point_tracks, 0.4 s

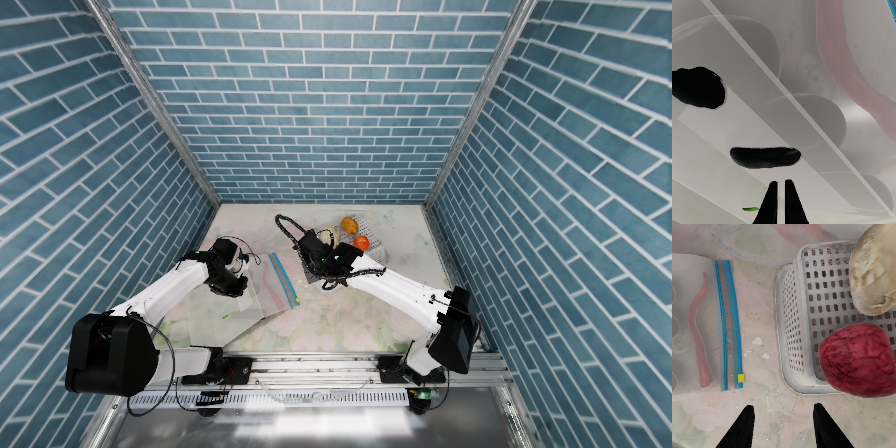R -64 141 673, -26 19 95, 91 -29 31, 40. L -349 249 740, 4 61 79, 99 10 -13, 6. Camera 801, 1 -64 -77
0: (324.1, 267.1, 0.559)
1: (308.0, 270.0, 0.664)
2: (325.1, 263.4, 0.682)
10: (224.2, 279.6, 0.645)
11: (243.2, 293.2, 0.738)
12: (236.5, 292.2, 0.742)

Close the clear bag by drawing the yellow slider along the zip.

0: (317.8, 281.8, 0.576)
1: (299.5, 280.2, 0.675)
2: (316.2, 273.6, 0.698)
10: (225.2, 283.4, 0.657)
11: (243.2, 297.1, 0.749)
12: (236.7, 296.1, 0.752)
